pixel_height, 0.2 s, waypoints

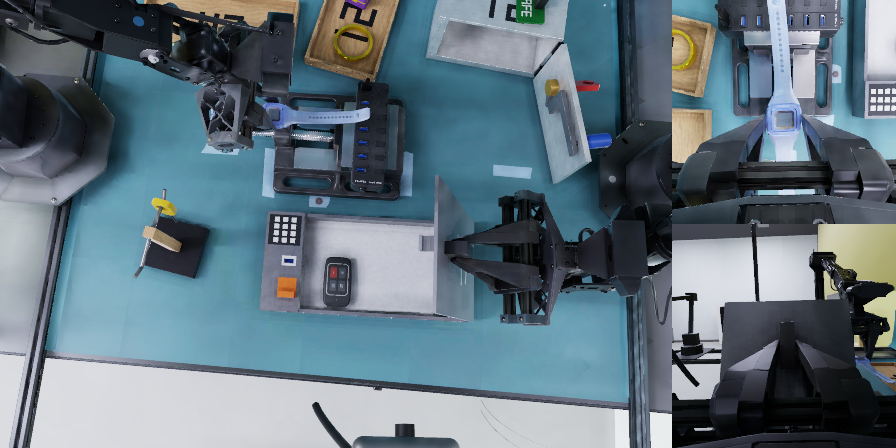R 149 578 86, -94 -34 5, 5 1 100, 14. L -81 666 286, 46 89 -1, -5 1 -100, 34. Camera 790, 1 98 20, 100 -1 0

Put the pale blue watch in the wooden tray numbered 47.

R466252212500500500494 L254095116499500501489
